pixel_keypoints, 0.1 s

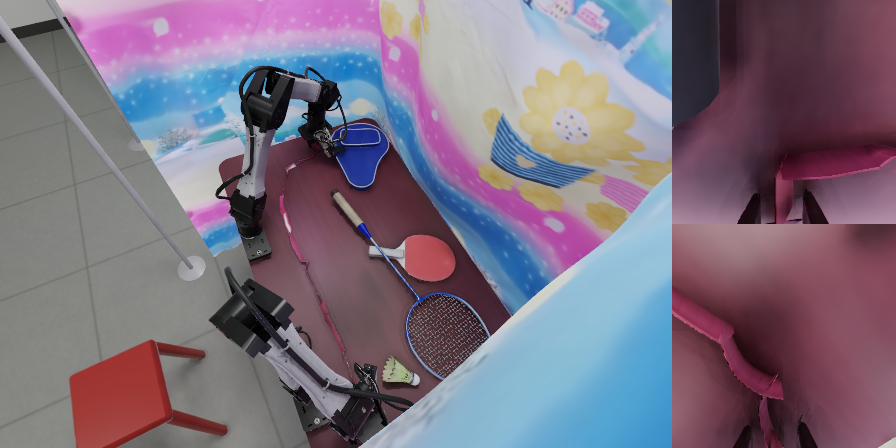R 61 453 823, 17 52 83, 95 13 -28, 22. L -78 -285 1289, -11 43 90, -76 54 -35, 21. Camera 956, 0 -53 -85

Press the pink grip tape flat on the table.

R520792500517793501536802499 L479345499472385498483375501
